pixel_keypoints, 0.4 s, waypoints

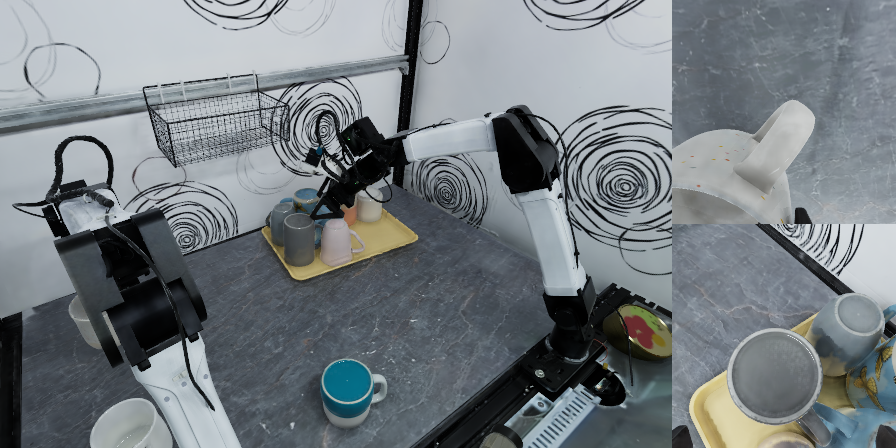R -41 -47 910, -75 48 46, 13 -58 81, 94. L -398 132 711, -19 62 76, 76 -39 52, 10. Camera 615, 0 -84 -54

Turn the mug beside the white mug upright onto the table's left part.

R523436502481499494489461505 L266543482287592481277600488
